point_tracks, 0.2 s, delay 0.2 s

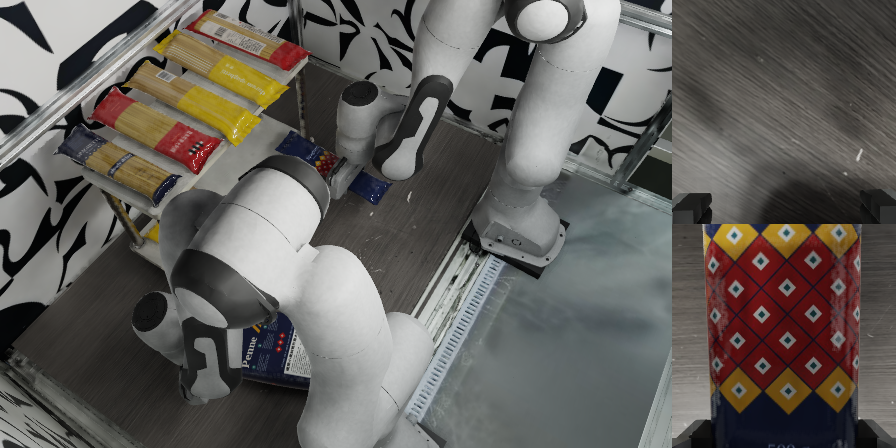R 40 -109 1324, -3 52 86, 53 -72 45, 59. L -264 284 1161, 16 49 85, -7 -86 51, 77. Camera 1177, -2 -53 -84
0: (355.6, 146.1, 1.221)
1: (343.9, 189.5, 1.306)
2: (361.1, 167.0, 1.341)
10: (187.2, 342.1, 1.058)
11: (210.5, 337.7, 1.185)
12: (208.6, 383.4, 1.136)

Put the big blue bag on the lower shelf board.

0: (333.9, 135.8, 1.255)
1: (323.4, 169.8, 1.353)
2: (331.6, 159.4, 1.369)
10: (177.9, 354.0, 1.042)
11: (201.8, 351.6, 1.168)
12: (209.4, 395.6, 1.112)
